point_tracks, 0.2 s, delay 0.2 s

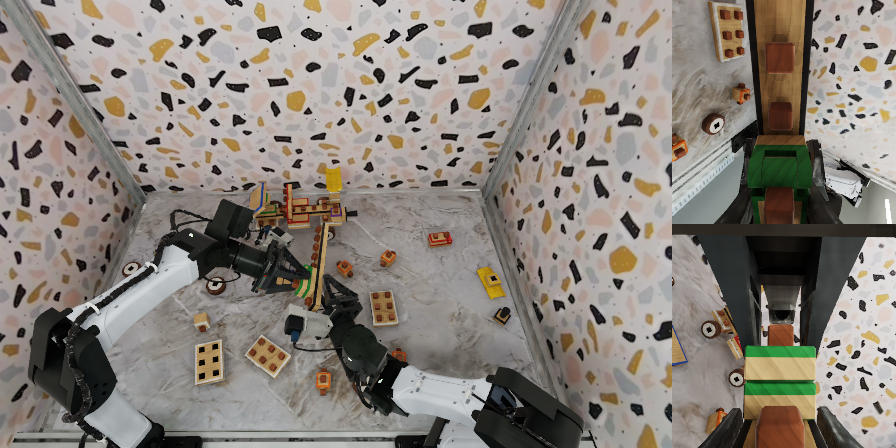R -29 134 779, -41 -72 56, 42 -70 -58, 54. L -71 115 770, 90 37 24, 44 -69 -58, 31. Camera 907, -3 -63 -77
0: (346.5, 338.9, 0.711)
1: (315.5, 298.1, 0.800)
2: (329.5, 277.0, 0.757)
10: (246.4, 259.8, 0.741)
11: (306.6, 272.2, 0.755)
12: (297.2, 287.0, 0.784)

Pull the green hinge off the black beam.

0: (345.2, 338.8, 0.713)
1: (314.8, 296.7, 0.799)
2: (327.7, 277.8, 0.759)
10: (246.4, 259.8, 0.741)
11: (303.7, 276.8, 0.764)
12: (300.0, 282.7, 0.775)
